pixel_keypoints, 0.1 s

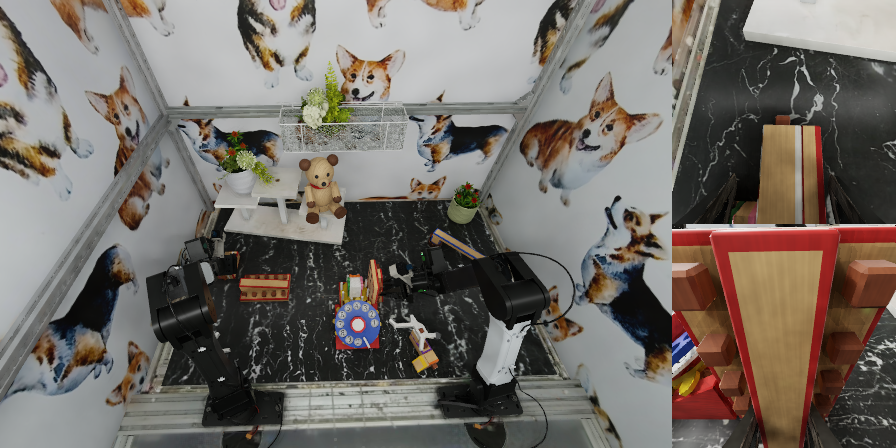R 144 204 905, -96 20 18, -4 -76 65, 31. L -385 129 1001, -4 -5 100, 100 -3 4, 65. Camera 884, 0 -65 -76

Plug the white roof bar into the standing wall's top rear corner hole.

R583587500545600512545591489 L379562516407550513379551514
